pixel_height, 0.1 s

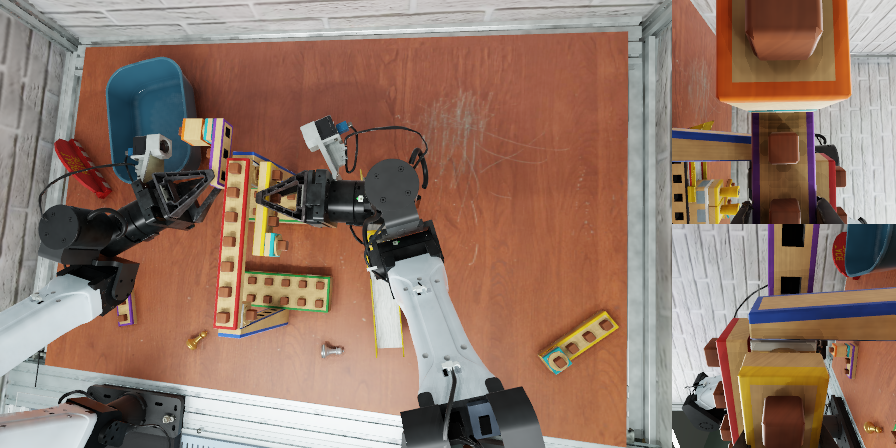R -174 488 85, -100 1 6, 1 100 0, 31. L -265 493 114, 90 0 44, 0 -100 1, 31. Camera 696, -16 98 10, 99 17 0

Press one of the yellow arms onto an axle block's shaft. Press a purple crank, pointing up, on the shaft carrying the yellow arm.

R270199208500500500469 L211179207501500499469
